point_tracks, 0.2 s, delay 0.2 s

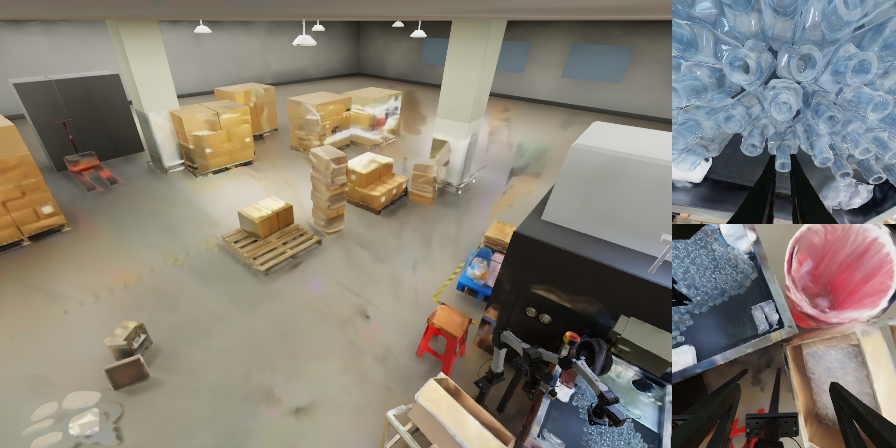R 1125 964 1773, 19 98 11, -91 22 -37, 92. L 1505 1171 1868, 0 86 51, -33 49 -81, 16. Camera 2077, 0 -84 -54
0: (534.4, 376.5, 1.760)
1: (543.6, 392.1, 1.794)
2: (530.1, 400.4, 1.753)
10: (599.8, 411.4, 1.806)
11: (592.1, 425.7, 1.853)
12: (590.1, 419.7, 1.882)

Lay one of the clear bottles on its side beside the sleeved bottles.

10: (595.5, 406.8, 1.810)
11: (589.5, 421.4, 1.856)
12: (587.9, 416.5, 1.880)
